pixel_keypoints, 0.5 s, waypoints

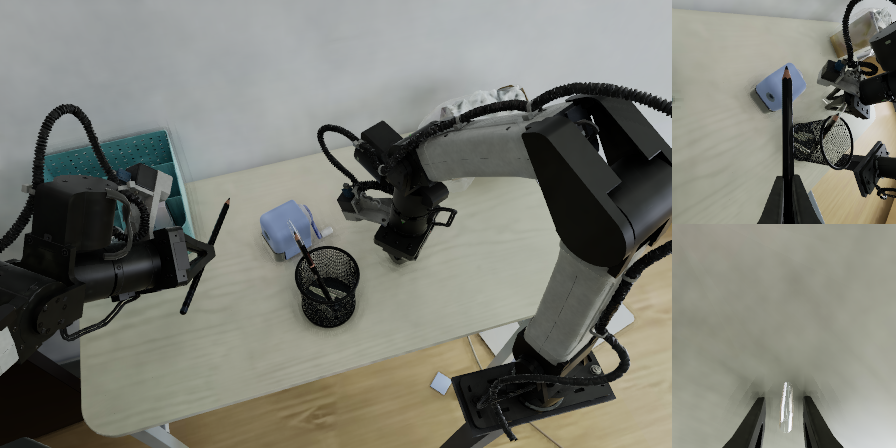R 106 44 833, -1 54 84, 49 -73 47, 27. L -169 37 658, 55 -9 83, 81 -18 -56, 6. Camera 740, 0 -54 -84

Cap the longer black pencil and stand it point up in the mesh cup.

R574478499562547507568532492 L285566500374542503364545497
